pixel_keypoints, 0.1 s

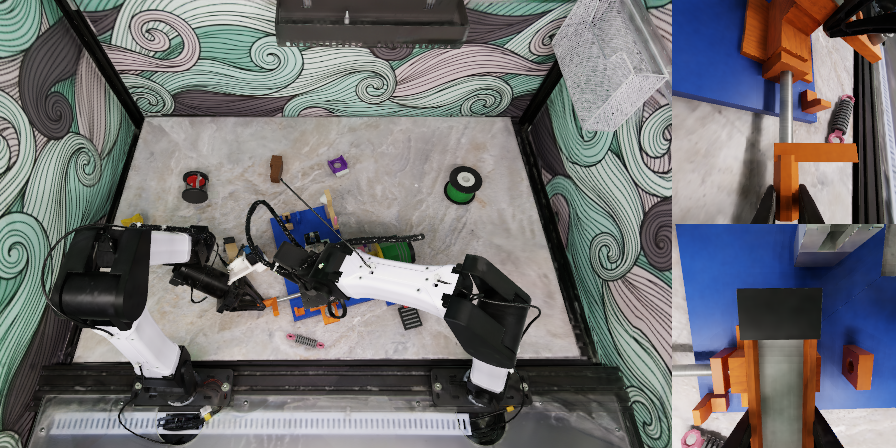R -27 145 859, -6 25 97, 96 -24 12, 34. L -171 178 882, 78 48 41, 23 40 -89, 16. Camera 890, 1 -48 -88

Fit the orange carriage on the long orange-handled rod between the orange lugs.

R490591500483601502492597498 L381580500430616510429609494
